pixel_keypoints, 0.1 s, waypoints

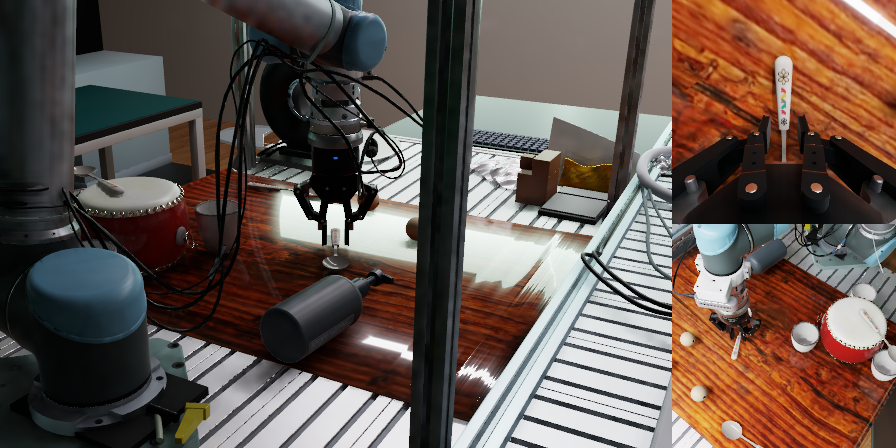R -1 21 1284, 0 93 36, 100 0 0, 31. Camera 507, 0 -93 -37

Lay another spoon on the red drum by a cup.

R501418502486522502514522502
